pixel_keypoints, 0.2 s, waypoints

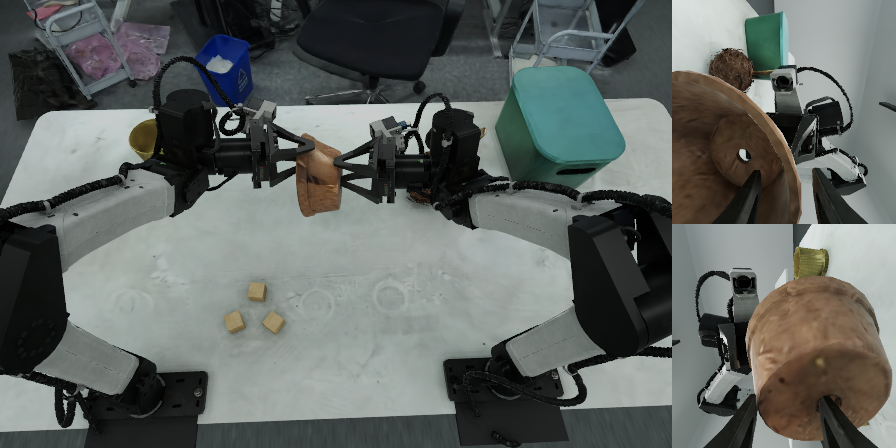R 12 -89 646, -98 -3 17, 14 49 86, 49. L -50 -115 630, 97 -7 22, 16 -47 -87, 40. Camera 728, 1 -47 -89

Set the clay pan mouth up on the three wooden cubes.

R579422501505414530507428474 L395397497472372494468409501
